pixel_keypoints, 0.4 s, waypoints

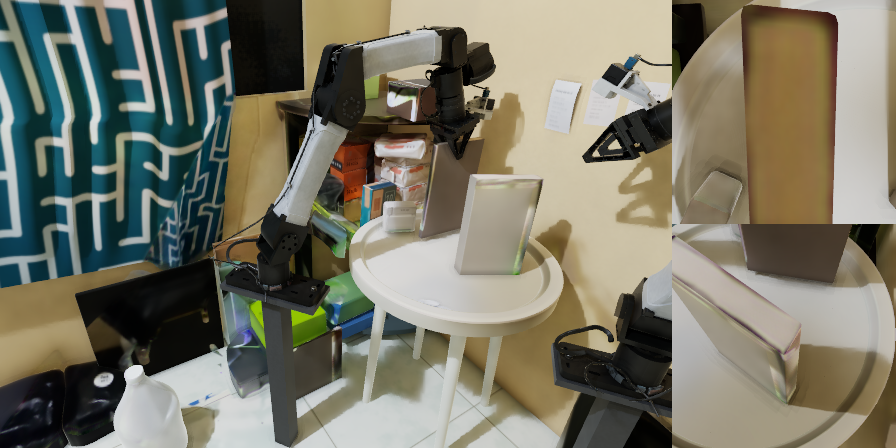R 448 -122 674, -48 33 82, 78 -27 56, 61. L 273 -163 906, 26 77 59, 49 42 -77, 19. Camera 987, 1 -88 -47

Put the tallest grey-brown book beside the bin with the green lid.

R844335500752400502769389498 L612328506621402514614399498
